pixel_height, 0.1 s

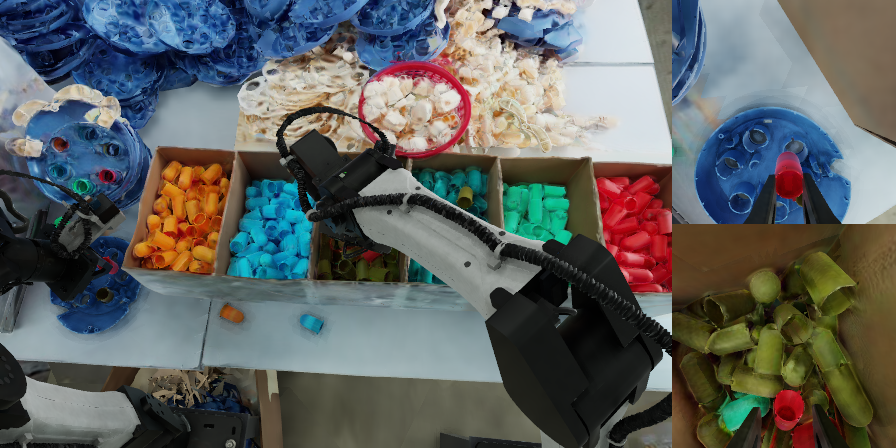R 14 675 259, 9 97 24, 94 0 -33, 36. L -402 699 213, 20 95 24, 76 0 -65, 18. Camera 777, -4 93 37, 100 4 0

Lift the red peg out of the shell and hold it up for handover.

R365229101499500500501 L100264078500500500497
